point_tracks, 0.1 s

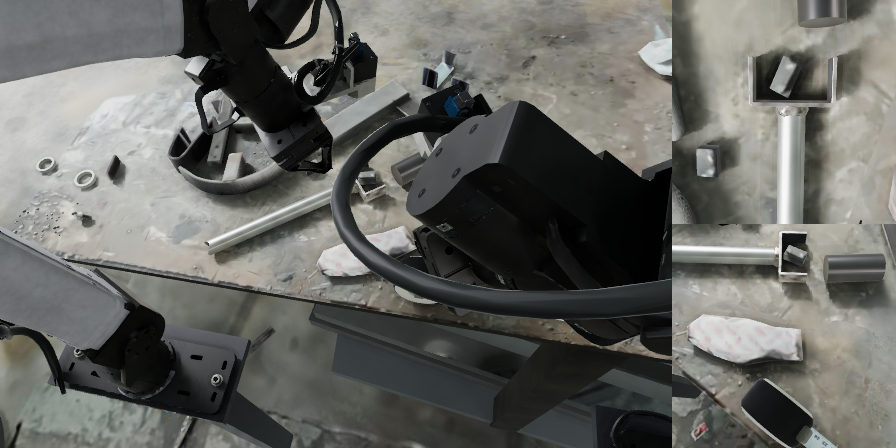R 99 7 412, -19 -11 98, 89 -43 12, 48. L -27 -89 574, 39 36 85, 43 75 -51, 49. Camera 548, -11 -52 -85
0: (531.2, 256.8, 0.295)
1: (415.8, 249.8, 0.408)
2: (483.7, 215.8, 0.416)
10: (261.9, 91.5, 0.472)
11: (325.2, 169.9, 0.557)
12: (302.4, 132.0, 0.592)

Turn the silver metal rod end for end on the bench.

0: (541.3, 257.6, 0.291)
1: (412.8, 254.7, 0.400)
2: (476.6, 213.5, 0.412)
10: (246.4, 96.3, 0.469)
11: (313.7, 174.2, 0.553)
12: (292.1, 135.5, 0.588)
